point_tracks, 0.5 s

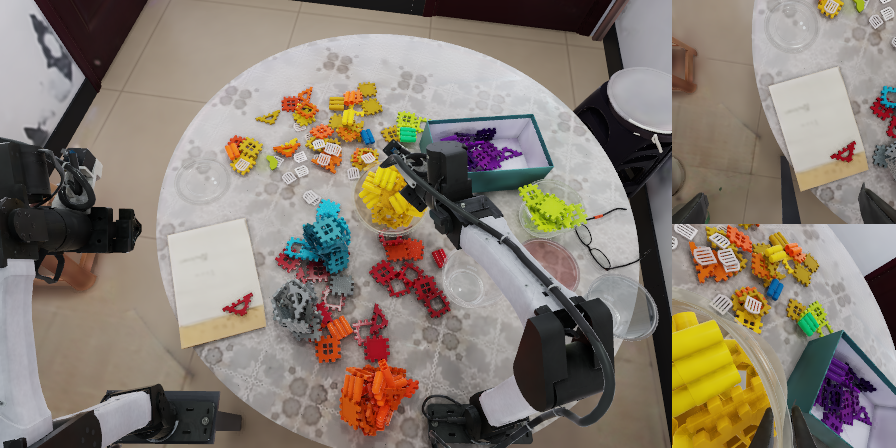R 163 -111 875, -15 -42 89, 67 -71 -22, 9. L -368 7 672, 0 -1 100, 100 1 0, 92. Camera 927, 2 -44 -90
0: (435.2, 191.4, 0.768)
1: (409.2, 176.1, 0.878)
2: (419.2, 165.9, 0.872)
10: (55.9, 230.5, 0.552)
11: (141.1, 229.2, 0.671)
12: (71.4, 228.2, 0.672)

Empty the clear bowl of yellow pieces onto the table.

0: (424.1, 223.9, 0.774)
1: (410.0, 187.5, 0.868)
2: (415.2, 180.4, 0.856)
10: (55.9, 230.6, 0.552)
11: (141.1, 229.2, 0.671)
12: (71.4, 228.1, 0.672)
